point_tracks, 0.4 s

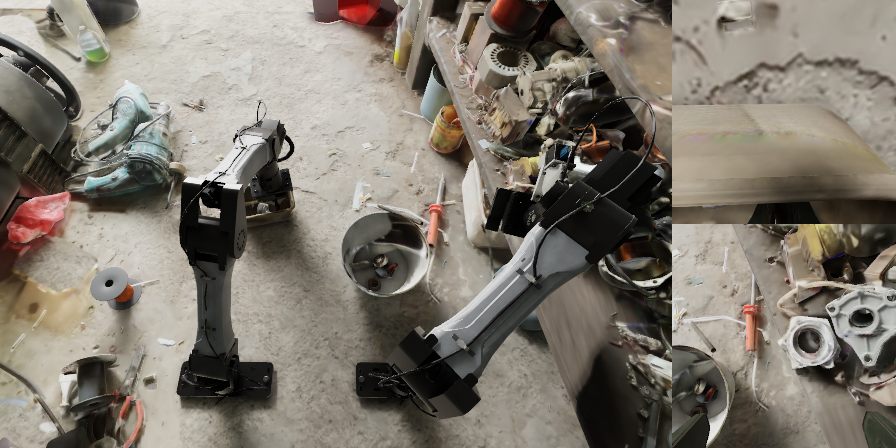R 321 -14 622, 14 -10 98, 96 25 -11, 92. L -161 -63 973, 1 46 89, 97 -21 10, 11. Camera 858, 2 -49 -87
0: (553.1, 222.7, 0.504)
1: (488.9, 208.1, 0.628)
2: (555.2, 224.0, 0.615)
10: (268.3, 174.9, 0.867)
11: (282.0, 199.3, 0.975)
12: (270.5, 201.7, 0.972)

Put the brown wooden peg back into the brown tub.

0: (552.9, 222.6, 0.504)
1: (488.7, 208.1, 0.628)
2: (555.1, 224.0, 0.615)
10: (269.4, 181.9, 0.887)
11: (282.5, 207.3, 0.992)
12: (272.5, 209.3, 0.989)
